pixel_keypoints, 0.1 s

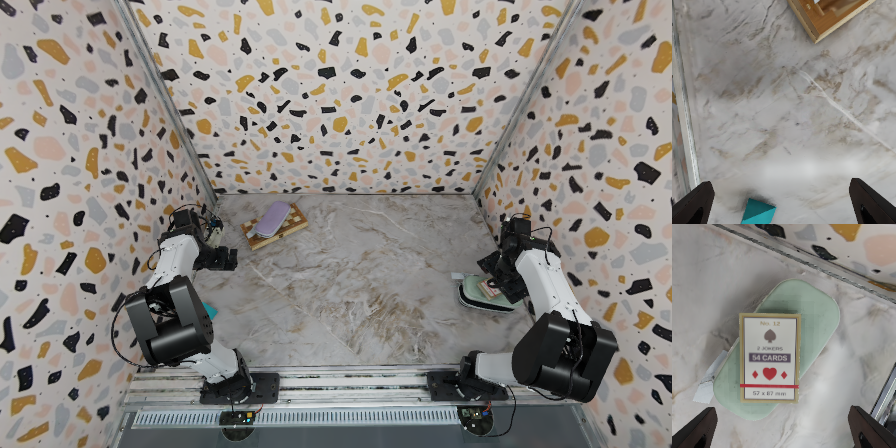R 475 173 804, 29 51 81, 39 71 -59, 90. L -363 124 870, 1 35 94, 100 2 -2, 94. Camera 870, 1 -64 -77

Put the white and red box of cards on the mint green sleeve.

R674569453650569463682624450 L368545500404559500366558500
